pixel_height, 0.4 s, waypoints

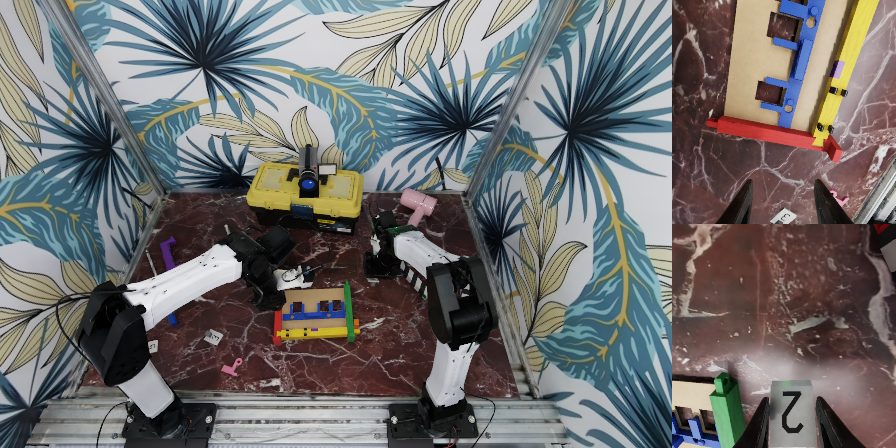R 123 845 475, -19 97 13, 98 19 3, 31. L -140 774 361, 13 99 3, 29 -1 -96, 42. Camera 898, 1 79 62, 100 -2 0

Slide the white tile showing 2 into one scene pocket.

R365278076471524523489 L284295140519527470487
